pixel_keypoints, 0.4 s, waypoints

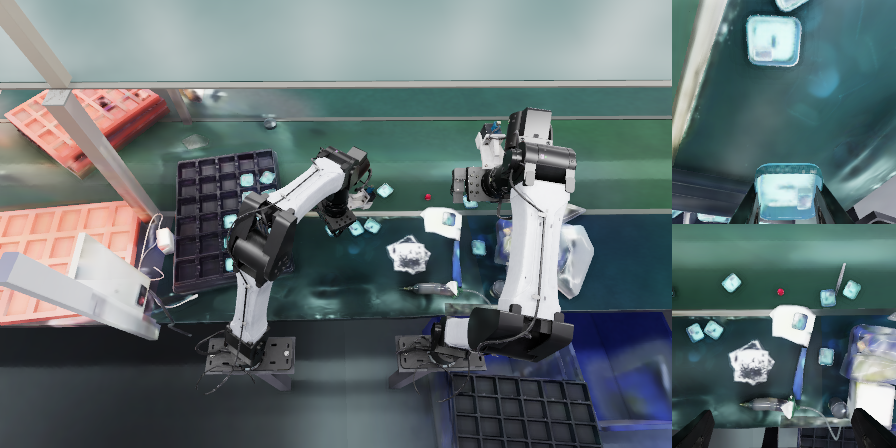R 296 -71 758, -2 5 100, 100 -1 2, 95. L -7 11 947, -6 54 84, 51 74 -44, 37. Camera 929, 1 -49 -87

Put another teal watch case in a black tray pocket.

R667435500612450500667450500 L431453499439496511437487494
